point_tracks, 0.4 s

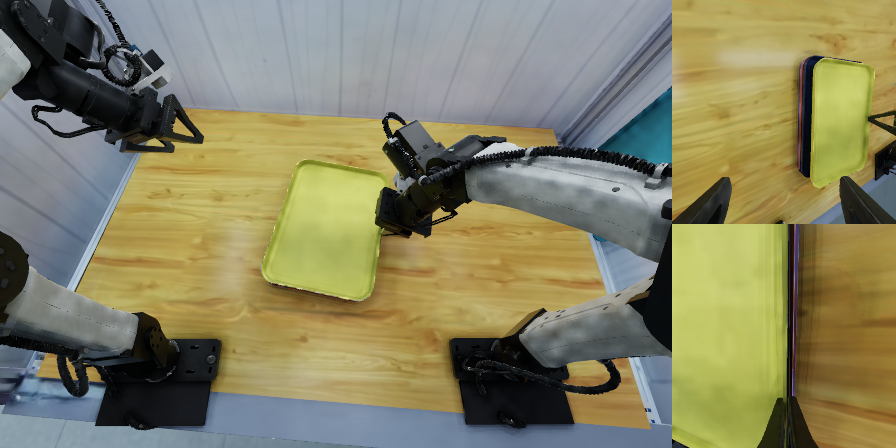R 96 12 612, -33 39 86, 92 33 20, 3. L -262 -139 520, 50 22 83, 86 -6 -50, 76. Camera 615, 0 -45 -89
0: (417.4, 202.6, 0.509)
1: (378.7, 228.0, 0.610)
2: (389.1, 231.8, 0.615)
10: (100.0, 102.5, 0.419)
11: (199.3, 135.9, 0.495)
12: (164.7, 147.2, 0.544)

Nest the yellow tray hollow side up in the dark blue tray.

0: (416.6, 200.0, 0.506)
1: (377.6, 224.7, 0.607)
2: (386.5, 228.1, 0.612)
10: (100.0, 102.6, 0.419)
11: (199.4, 135.9, 0.495)
12: (164.7, 147.3, 0.544)
